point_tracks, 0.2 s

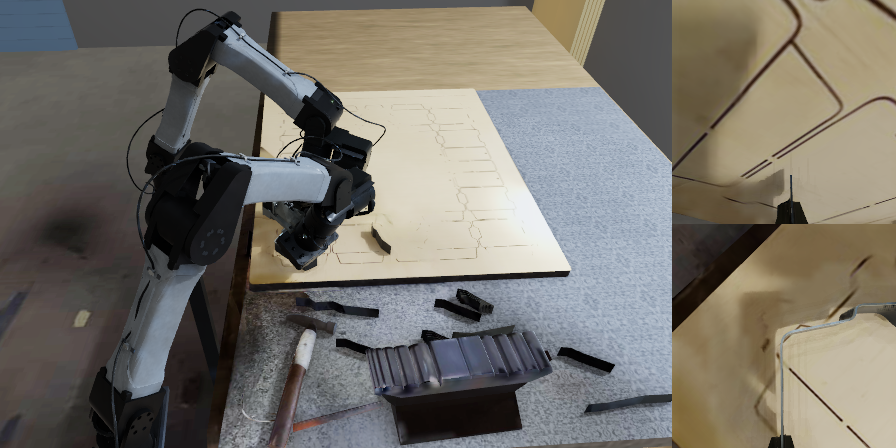R -79 63 1003, -36 45 81, 66 -49 57, 2. L -76 -1 1072, -24 85 47, 71 49 -51, 2. Camera 759, 0 -75 -67
0: (315.4, 229.1, 0.905)
1: (290.5, 260.1, 0.997)
2: (298.5, 254.2, 1.009)
10: (311.9, 171.1, 1.015)
11: (302.6, 226.2, 1.067)
12: (295.5, 221.1, 1.078)

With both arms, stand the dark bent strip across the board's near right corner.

0: (315.2, 231.7, 0.910)
1: (291.6, 262.1, 1.003)
2: (298.9, 256.5, 1.014)
10: (311.8, 173.2, 1.020)
11: (302.4, 227.6, 1.073)
12: (295.9, 222.8, 1.083)
